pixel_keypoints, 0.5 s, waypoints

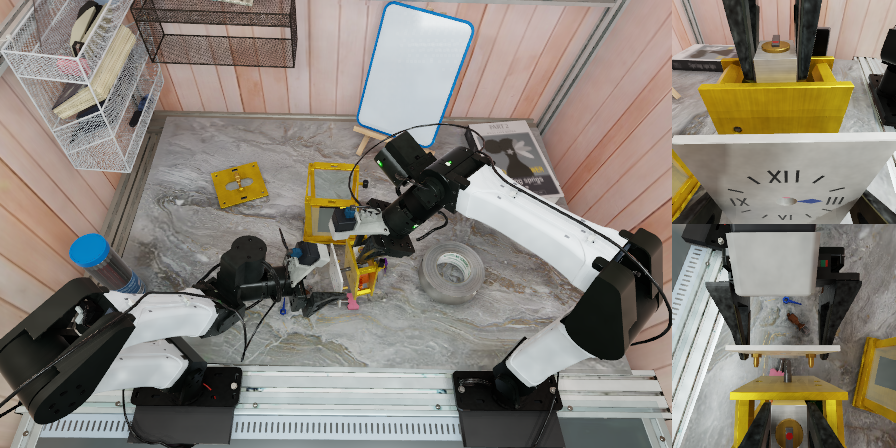R 44 50 726, -58 55 60, -25 -82 52, 20. L -4 99 773, 93 -5 36, 24 82 -51, 80. Camera 839, 2 -54 -84

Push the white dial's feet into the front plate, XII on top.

R570485500526549507522535493 L437586498503594511495555483
